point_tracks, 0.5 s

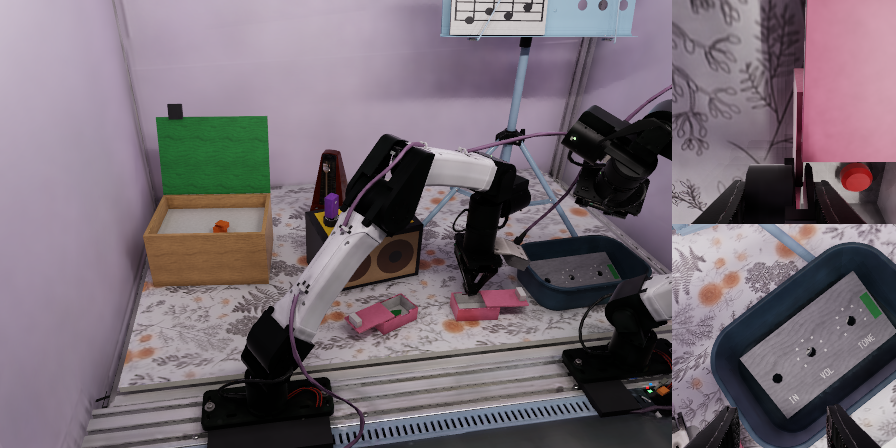R 459 -33 933, 16 31 94, 90 34 -26, 33. L 269 119 1046, 0 85 52, 7 52 -85, 25. Camera 688, 1 -85 -52
0: (618.7, 178.9, 0.821)
1: (579.9, 200.3, 0.940)
2: (611.0, 210.4, 0.926)
10: (480.3, 232.9, 0.983)
11: (474.8, 291.0, 1.027)
12: (468.3, 277.0, 1.065)

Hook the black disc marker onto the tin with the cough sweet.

0: (618.7, 178.9, 0.821)
1: (579.6, 200.2, 0.940)
2: (611.0, 210.3, 0.926)
10: (479.5, 238.2, 0.990)
11: (472.2, 295.1, 1.035)
12: (466.8, 283.4, 1.068)
